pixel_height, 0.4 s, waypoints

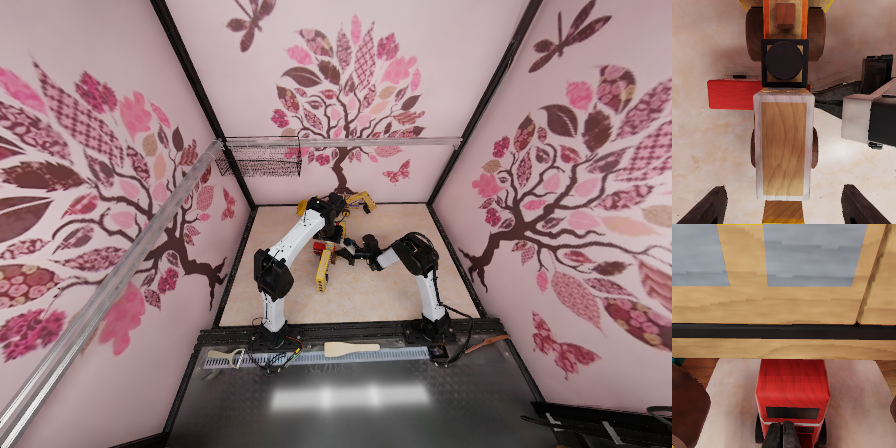R 11 831 502, -95 26 18, 19 0 98, 0. L -28 670 475, 3 97 22, 98 1 -21, 64. Camera 871, 0 77 64, 100 0 0

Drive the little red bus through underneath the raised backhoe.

R337252040501504500500 L329239201500500500501
